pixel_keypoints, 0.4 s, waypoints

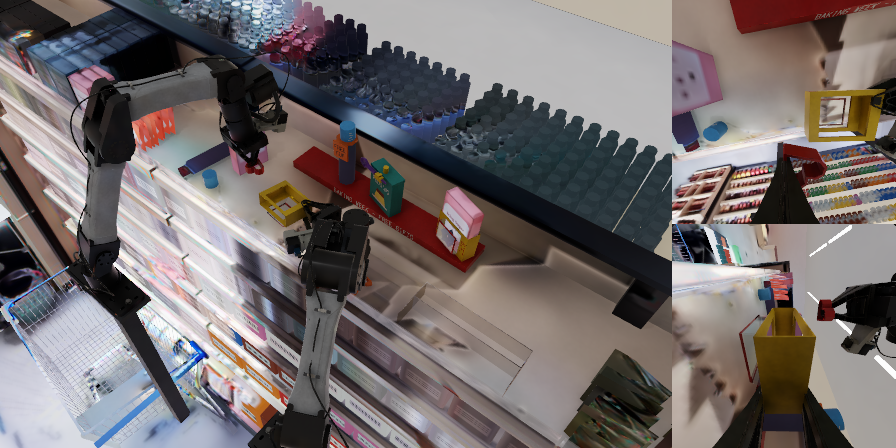R -71 -34 1263, -66 -54 52, 4 -72 -69, 36. L -197 -149 1251, 11 62 78, 64 55 -53, 2. Camera 1023, 0 -66 -75

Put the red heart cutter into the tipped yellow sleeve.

R504520500470483490470474510 L429360483441420486437416483
